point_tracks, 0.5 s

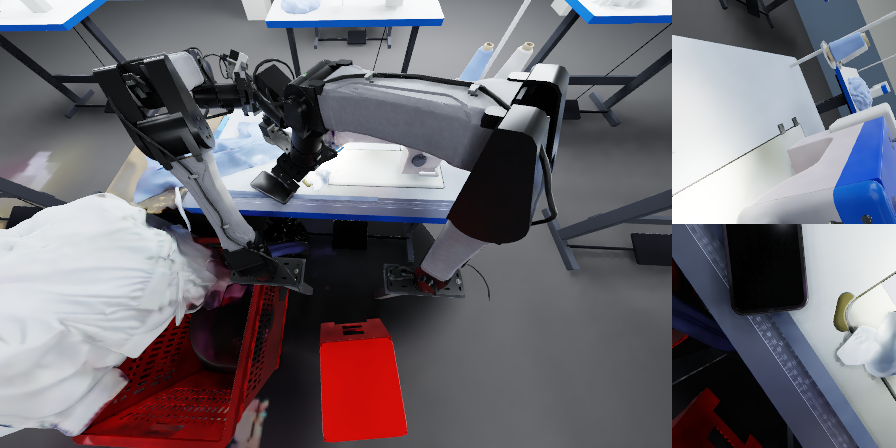R -93 -132 490, -26 18 95, 61 -73 31, 91. L -192 -382 560, 91 -24 33, 34 2 -94, 42. Camera 561, -3 -41 -91
0: (305.5, 147.4, 0.376)
1: (285.8, 187.6, 0.473)
2: (314.1, 159.9, 0.507)
10: (226.9, 96.3, 0.520)
11: (271.7, 88.8, 0.531)
12: (271.2, 101.8, 0.589)

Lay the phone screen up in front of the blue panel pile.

done
